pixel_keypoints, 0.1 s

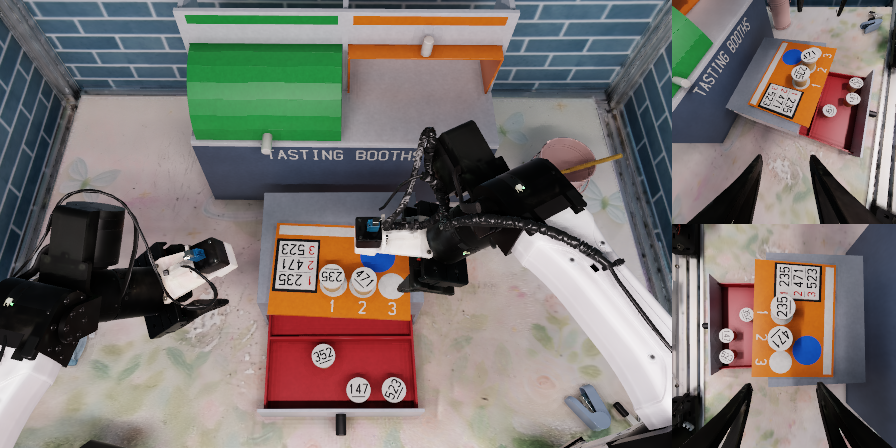R 92 53 703, -43 36 83, 0 -92 40, 66. L -161 81 684, 62 2 78, 34 89 -29, 49. Camera 867, -1 -45 -89

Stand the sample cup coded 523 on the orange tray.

R654524486582599490592504489 L321606519403648514399577511
